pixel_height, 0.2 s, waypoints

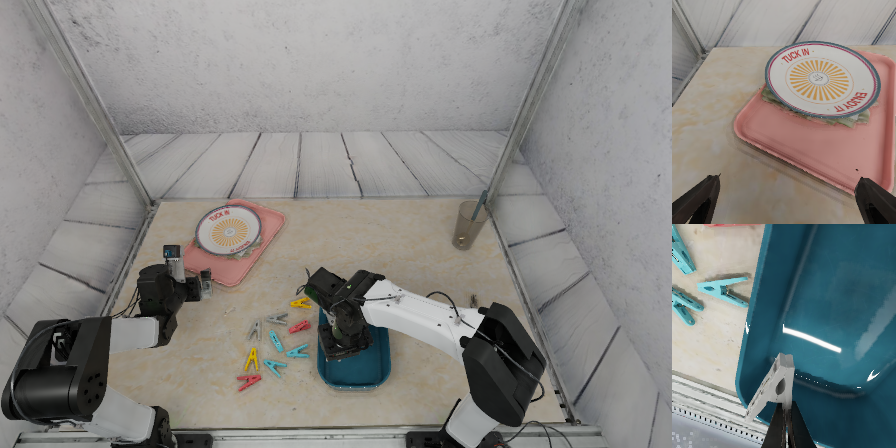R 3 777 322, -16 99 -4, 94 16 31, 4. L -387 786 540, -6 45 89, 100 2 5, 93. Camera 875, 0 74 67, 100 0 0

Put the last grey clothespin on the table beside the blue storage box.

R343354108498501498496 L189273089500500500501
